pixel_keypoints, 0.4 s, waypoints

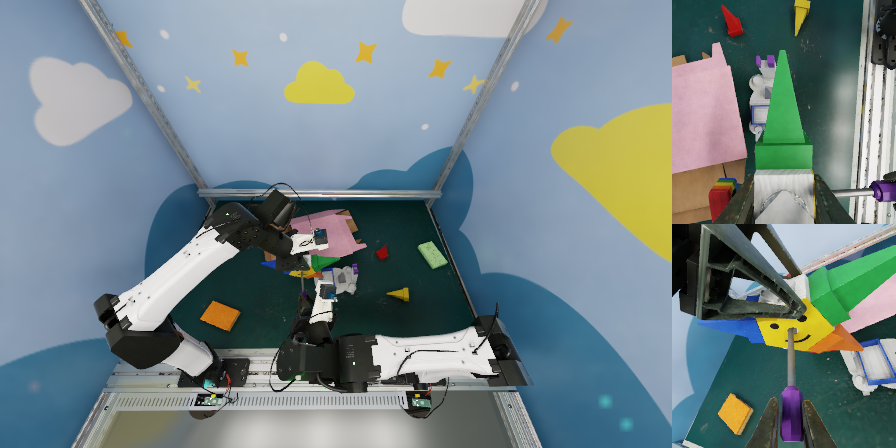R -81 197 548, -37 -48 80, 85 17 50, 15. L -84 104 588, 49 48 73, 13 79 -60, 38. Camera 800, 2 -63 -78

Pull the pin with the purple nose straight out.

R486685466467617473476617467 L440525482472554504472544465
